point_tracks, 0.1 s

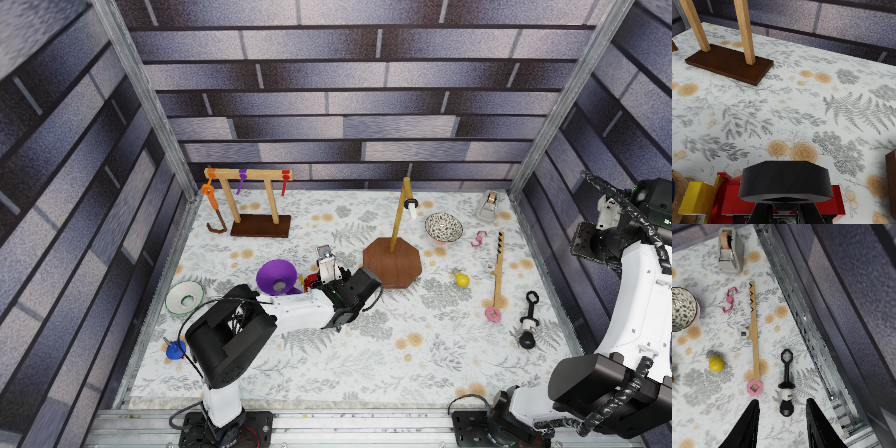R 526 52 719, 22 14 97, 92 31 -25, 35. L -32 124 915, -30 -38 88, 94 -29 20, 16. Camera 893, 0 -63 -78
0: (617.1, 243.3, 0.603)
1: (570.0, 244.1, 0.726)
2: (598.5, 252.7, 0.712)
10: (337.7, 294.9, 0.810)
11: (330.6, 267.9, 0.919)
12: (318.0, 272.1, 0.911)

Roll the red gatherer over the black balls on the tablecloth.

0: (617.1, 243.4, 0.603)
1: (569.8, 244.2, 0.726)
2: (598.6, 252.8, 0.712)
10: (338.8, 299.3, 0.817)
11: (328.3, 273.5, 0.924)
12: (321.4, 275.7, 0.920)
